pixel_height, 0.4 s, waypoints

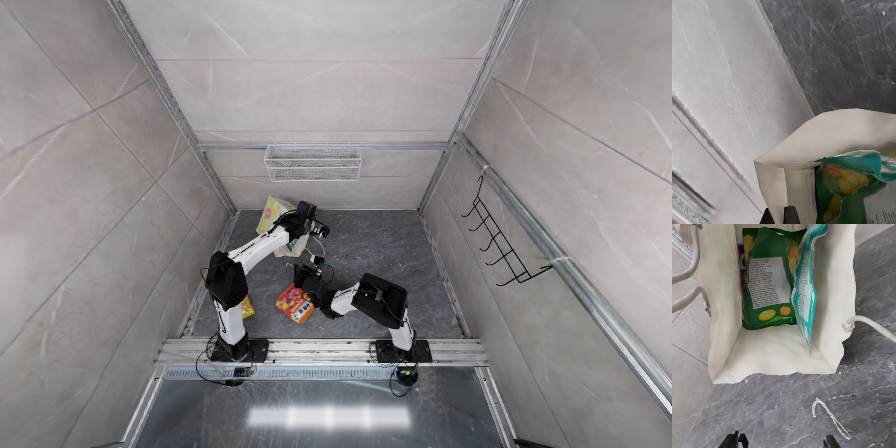R -155 775 408, -51 18 84, 70 66 28, 37. L -141 686 609, -6 61 79, -44 69 -57, 3. Camera 906, 0 77 64, 100 0 0

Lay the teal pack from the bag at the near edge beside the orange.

R301263131505506496501 L306218222500501499497
